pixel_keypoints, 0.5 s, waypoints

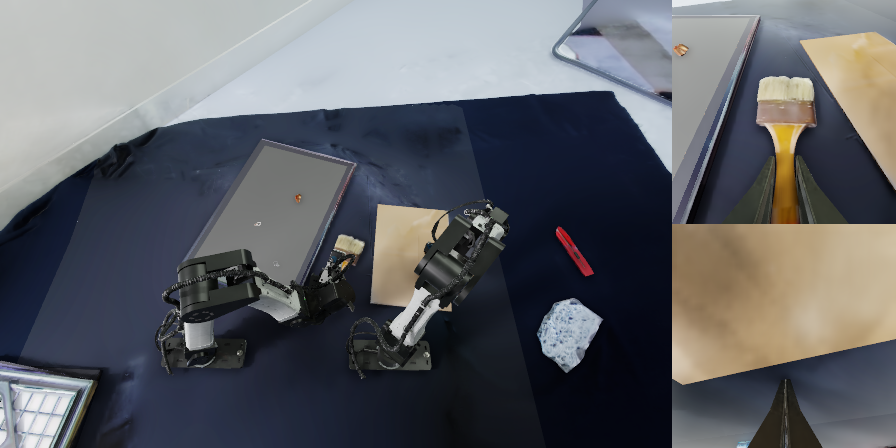R 349 142 1015, 7 55 83, 42 -77 47, 0. L 3 140 1011, 29 -37 88, 94 29 -19, 22. Camera 956, 0 -52 -86

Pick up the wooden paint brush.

R633546502622581502624572502 L486611502508582502491572503
